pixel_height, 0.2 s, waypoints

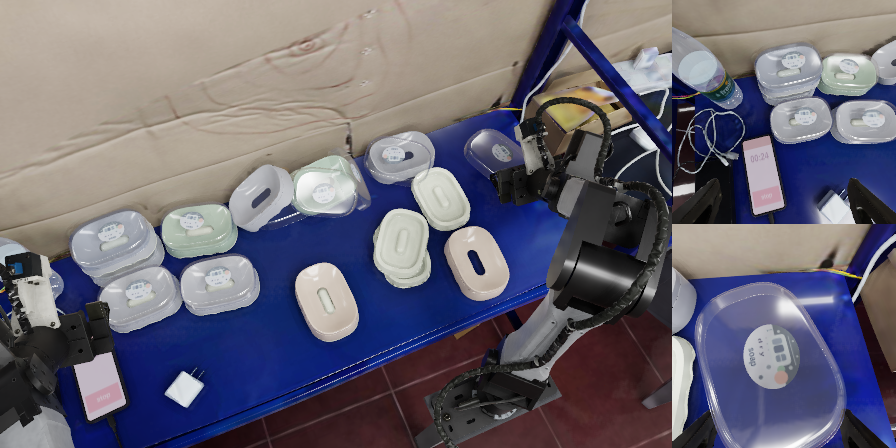R 342 862 555, -21 70 68, 96 0 29, 83. L -361 698 218, -15 75 64, 98 0 22, 91. Camera 922, 0 89 46, 100 0 0

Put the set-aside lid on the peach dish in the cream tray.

R516172112499504499493 L069317223500500500499
